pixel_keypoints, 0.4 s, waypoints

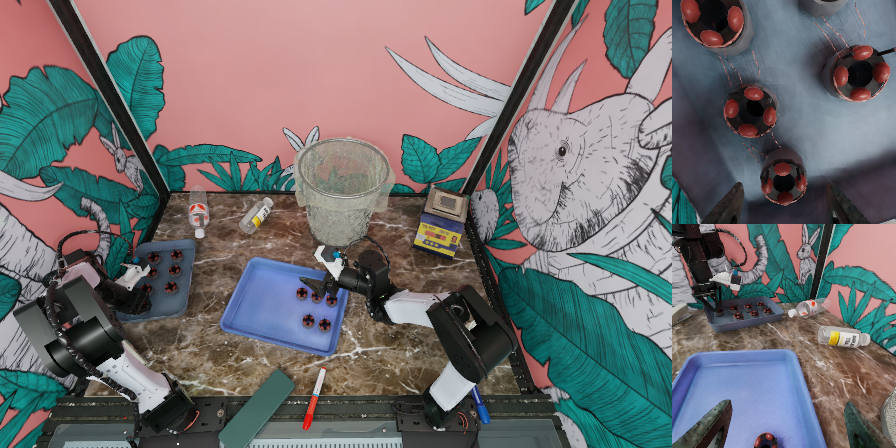R -67 115 848, -91 -22 36, 40 -74 54, 79. L -559 228 894, 3 45 89, 98 17 -11, 54. Camera 900, 4 -63 -77

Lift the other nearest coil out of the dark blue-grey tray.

R516583500466589497484540503 L281610519321630516294621517
